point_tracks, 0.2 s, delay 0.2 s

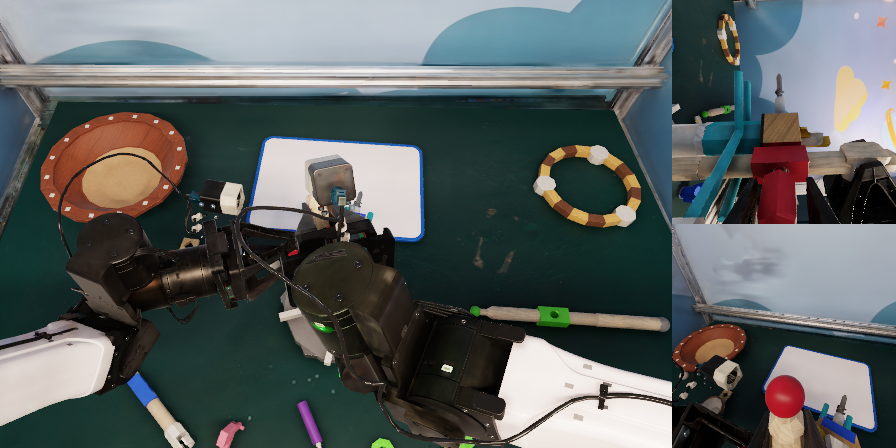R -19 -12 516, -27 -65 71, 96 -22 16, 18. L -53 30 573, 96 -22 16, 2 -53 -85, 37. Camera 703, 1 -54 -84
0: (351.2, 300.1, 0.432)
1: (300.4, 216.7, 0.513)
2: (335.6, 208.9, 0.519)
10: (186.7, 274.4, 0.553)
11: (289.4, 237.6, 0.549)
12: (292.1, 261.4, 0.597)

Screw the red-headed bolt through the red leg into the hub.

0: (351.3, 299.8, 0.431)
1: (309.1, 214.3, 0.514)
2: (327.6, 210.2, 0.518)
10: (186.5, 273.2, 0.554)
11: (290.3, 245.4, 0.565)
12: (291.3, 253.9, 0.581)
